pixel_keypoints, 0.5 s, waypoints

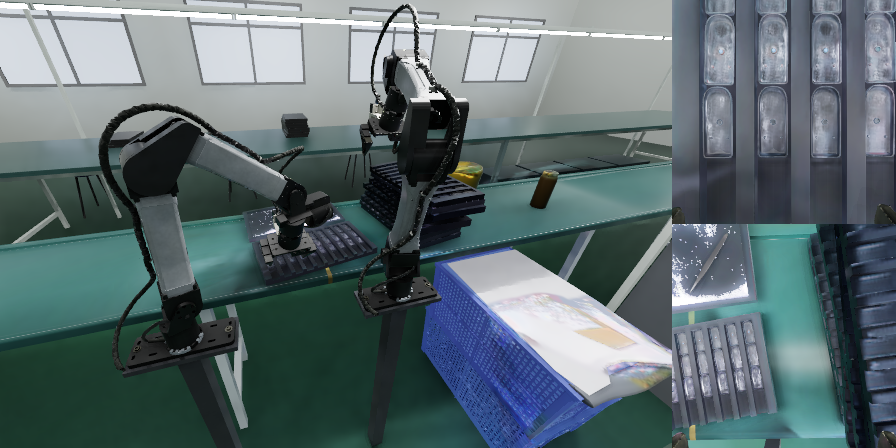R 129 -215 785, -14 55 82, 96 -12 25, 93. L -138 96 747, -22 60 77, 90 -18 40, 92. Camera 509, 0 -87 -50

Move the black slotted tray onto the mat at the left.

L458528528474555525433570525
